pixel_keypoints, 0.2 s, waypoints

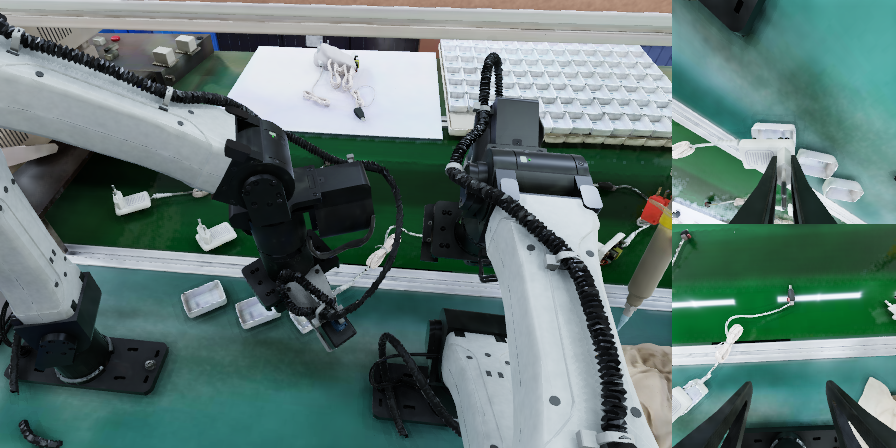R 167 30 567, 8 24 97, 99 10 -11, 74. L -46 105 579, 9 65 76, -81 49 -32, 13. Camera 554, -2 -69 -73

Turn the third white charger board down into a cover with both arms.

R650503500589529501666540500 L449543510459627513472616505
